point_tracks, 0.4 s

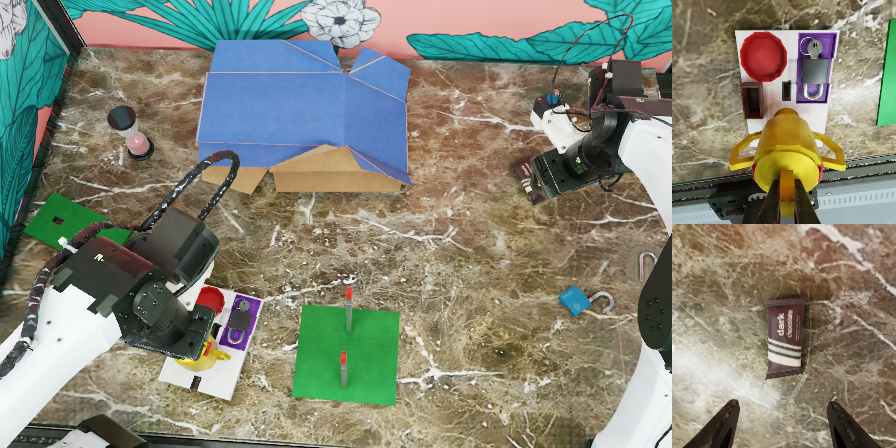R 343 -72 904, -8 19 98, 93 -34 14, 60. L -198 153 755, 2 42 91, 96 23 -13, 9. Camera 873, -2 -42 -91
0: (593.5, 155.3, 0.786)
1: (531.5, 186.9, 0.898)
2: (576.4, 170.2, 0.909)
10: (157.2, 315.5, 0.646)
11: (195.1, 343.3, 0.753)
12: (174.7, 337.7, 0.756)

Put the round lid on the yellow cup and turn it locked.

0: (593.5, 155.2, 0.786)
1: (531.5, 186.9, 0.898)
2: (576.3, 170.2, 0.909)
10: (156.5, 312.9, 0.641)
11: (190.4, 341.9, 0.748)
12: (179.2, 332.9, 0.753)
